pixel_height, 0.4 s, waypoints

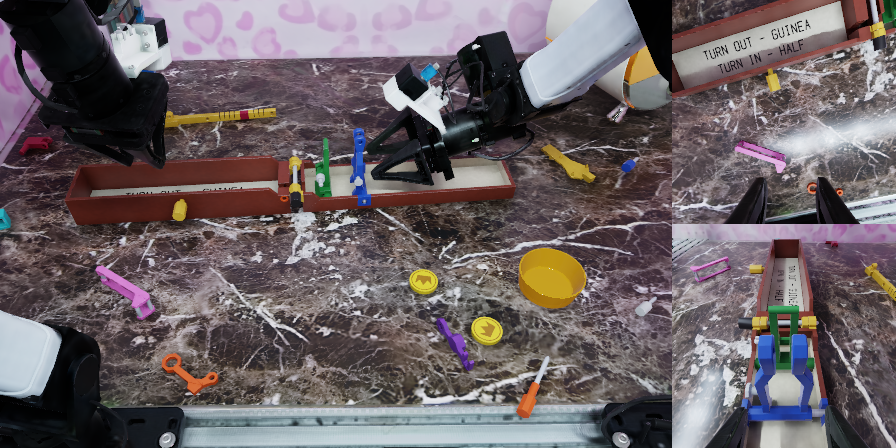R 48 484 590, -93 35 -7, -7 3 100, 49. L -209 360 451, 8 97 24, 98 -3 -21, 33. Camera 540, -2 72 70, 100 2 0

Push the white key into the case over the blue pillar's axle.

R408136103500514497499 L205169166507521489499
